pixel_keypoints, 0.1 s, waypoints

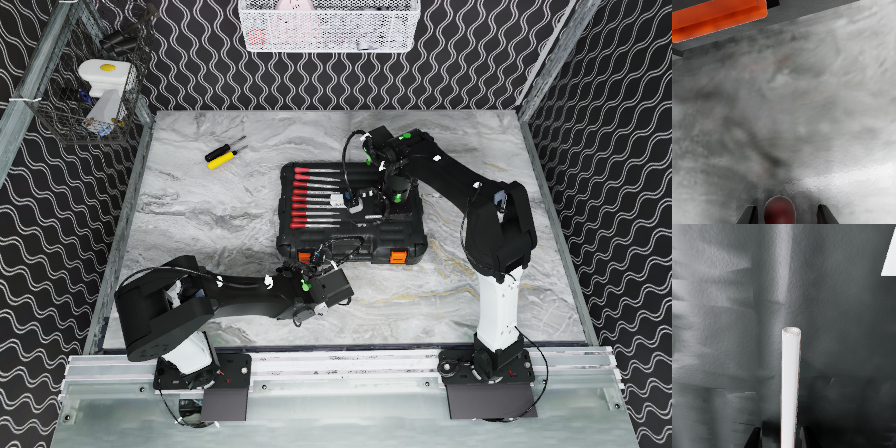R 130 -22 985, -1 49 87, -7 -87 49, 19. L -67 174 959, -2 11 99, 97 23 -1, 28. Camera 944, 2 -48 -88

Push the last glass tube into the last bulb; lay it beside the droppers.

R559444505553498503551474506 L467619506480617505459609505
